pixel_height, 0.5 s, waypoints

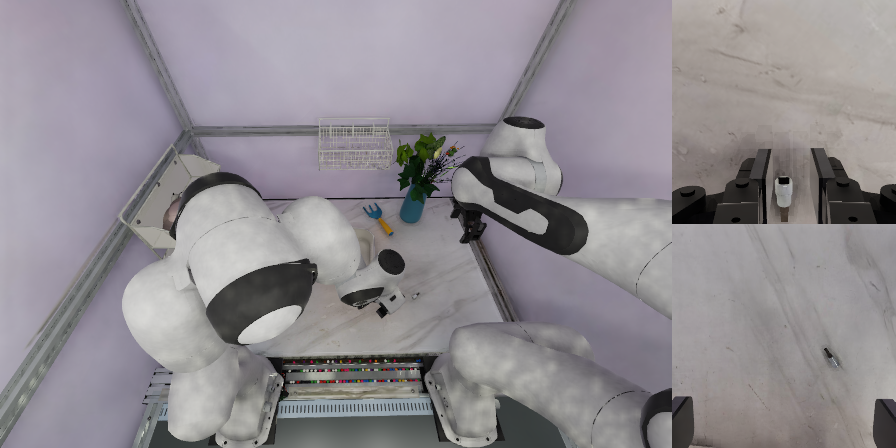R 356 574 455, 0 100 1, 0 1 -100, 85. L 106 847 349, -8 99 11, -78 1 -62, 20. Camera 893, 0 77 63, 100 0 0

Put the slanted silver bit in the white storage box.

L367303025497501499501
